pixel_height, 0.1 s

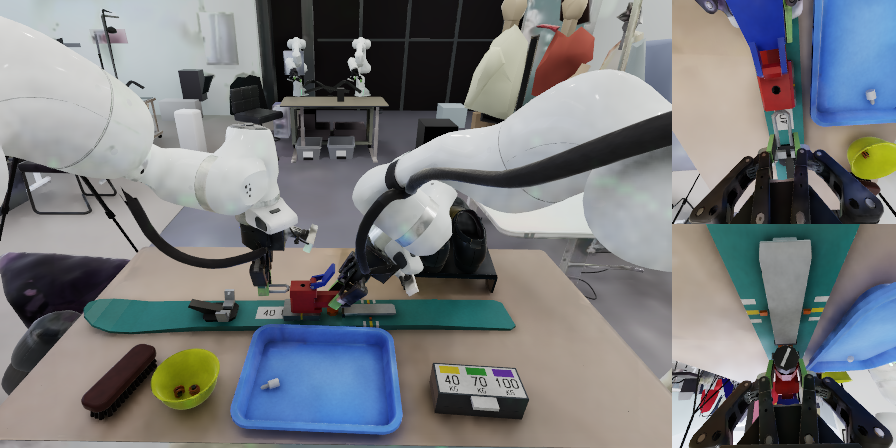R -2 532 651, -60 80 -2, 3 0 -100, 37. L -153 498 648, -1 100 0, 2 0 -100, 27. Camera 590, 0 47 88, 100 0 0

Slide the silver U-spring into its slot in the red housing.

R335297057500500500463 L268285093500501499473
